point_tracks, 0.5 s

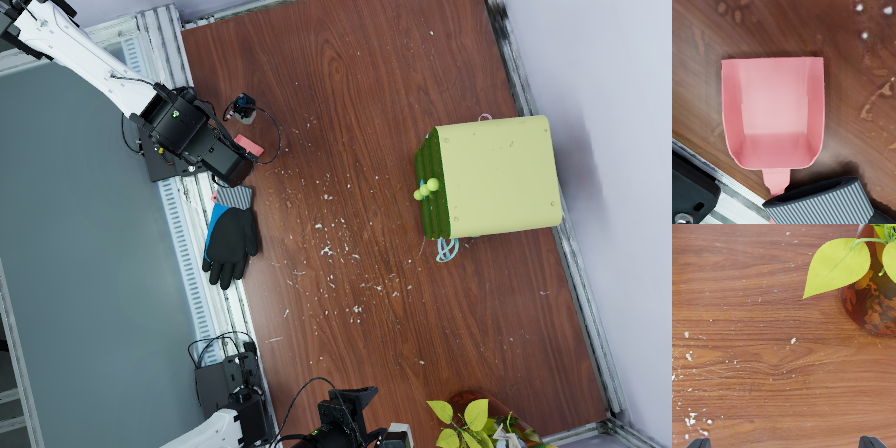R 63 307 658, 69 -11 72, 21 98 -5, 61. L -215 -135 823, 7 2 100, 83 55 -7, 87. Camera 915, -1 -6 -100
0: (322.2, 450.6, 0.572)
1: (369.6, 387.8, 0.660)
2: (380.1, 437.8, 0.656)
10: (206.9, 144.9, 0.703)
11: (251.4, 172.1, 0.819)
12: (208.6, 143.5, 0.827)

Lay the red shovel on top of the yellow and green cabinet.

0: (317.5, 451.0, 0.567)
1: (364.4, 386.1, 0.656)
2: (377.5, 436.5, 0.651)
10: (204.9, 141.7, 0.704)
11: (250.3, 165.2, 0.821)
12: (206.2, 137.2, 0.825)
